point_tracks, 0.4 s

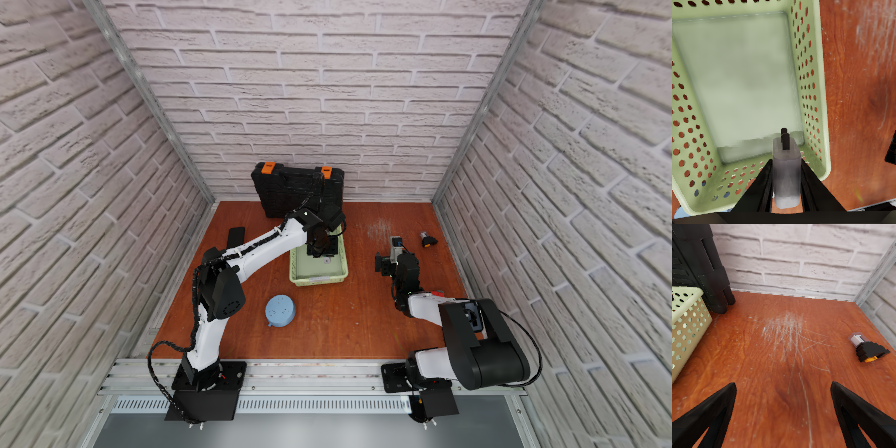R 207 112 814, -2 -45 89, 100 -8 -2, 91. L -32 106 777, 15 43 89, 99 -6 -14, 25. Camera 800, 1 -63 -78
0: (399.3, 274.3, 0.707)
1: (375.7, 254.5, 0.815)
2: (404.9, 252.3, 0.813)
10: (320.0, 241.3, 0.671)
11: (333.3, 252.9, 0.774)
12: (321.1, 253.4, 0.781)

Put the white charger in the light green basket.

0: (399.3, 274.3, 0.707)
1: (375.6, 254.5, 0.815)
2: (404.9, 252.2, 0.813)
10: (324.3, 240.7, 0.667)
11: (333.7, 252.2, 0.773)
12: (328.2, 252.3, 0.776)
